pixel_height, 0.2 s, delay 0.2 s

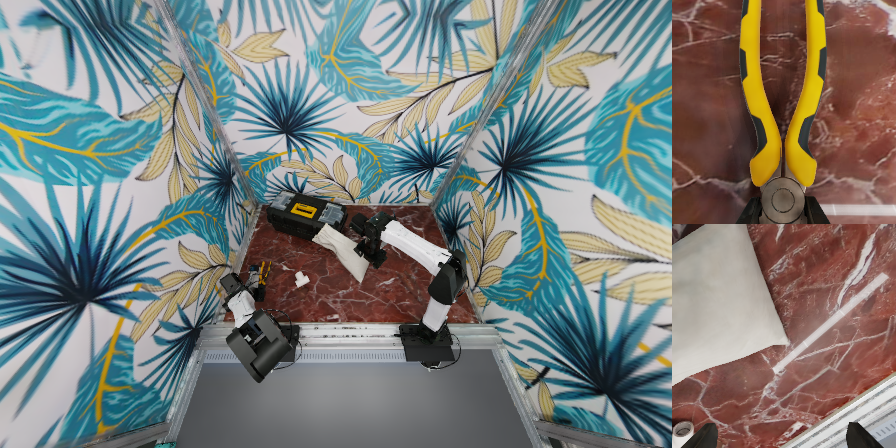R 139 712 368, 1 100 -1, 70 -2 -71, 74. L -343 857 299, -2 86 50, 100 1 2, 24. Camera 891, 0 78 62, 100 0 0

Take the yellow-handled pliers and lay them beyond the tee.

R368261179500500500499 L263290014505502497476
